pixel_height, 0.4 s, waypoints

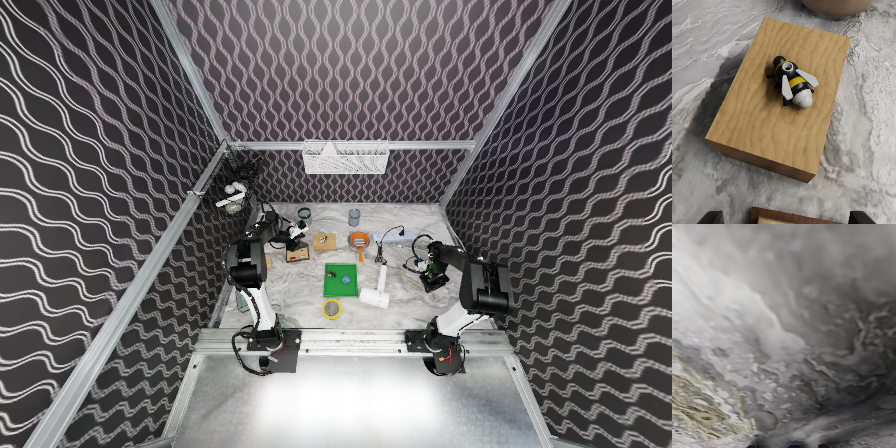R 410 873 325, 7 98 -21, 94 0 33, 27. L -161 798 537, 72 64 25, 33 0 -94, 58. Camera 887, -1 78 63, 100 1 0

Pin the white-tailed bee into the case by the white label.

R430289013500500499473 L304241089500500500501
